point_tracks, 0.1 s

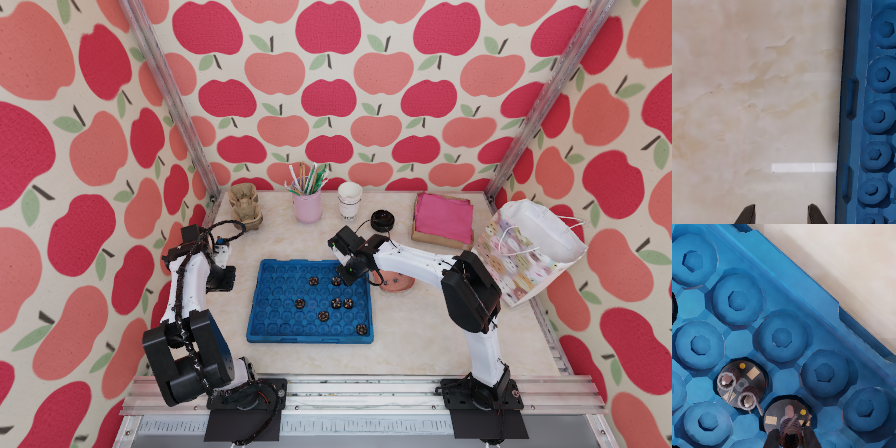R 38 163 928, -20 39 90, 77 -50 39, 10. L -319 178 834, 0 43 90, 100 2 -1, 26. Camera 875, 0 -63 -78
0: (357.8, 264.5, 0.821)
1: (344.2, 277.1, 0.922)
2: (351.2, 271.8, 0.934)
10: (209.5, 274.1, 0.725)
11: (233.8, 285.5, 0.834)
12: (218.1, 285.2, 0.834)

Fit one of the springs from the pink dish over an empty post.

0: (357.8, 264.8, 0.821)
1: (345.0, 276.9, 0.924)
2: (350.5, 272.8, 0.934)
10: (209.5, 274.1, 0.725)
11: (233.9, 285.5, 0.834)
12: (218.0, 285.2, 0.834)
